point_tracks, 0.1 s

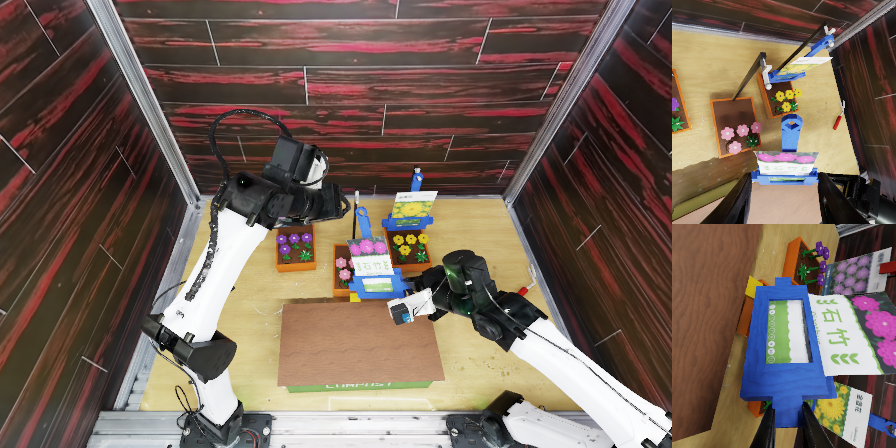R 168 139 769, -50 -5 86, -27 -94 -21, 20. L 1 -33 710, 54 6 84, 84 -14 -53, 50. Camera 914, 0 -63 -78
0: (451.6, 297.3, 0.665)
1: (411.6, 292.7, 0.773)
2: (407.7, 277.0, 0.765)
10: (300.7, 201.8, 0.609)
11: (350.6, 205.4, 0.691)
12: (322.8, 210.7, 0.728)

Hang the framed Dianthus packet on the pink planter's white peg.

0: (449.8, 294.6, 0.664)
1: (408.8, 286.3, 0.770)
2: (406.3, 275.5, 0.763)
10: (309.2, 199.2, 0.620)
11: (356.2, 202.0, 0.705)
12: (327.9, 207.0, 0.741)
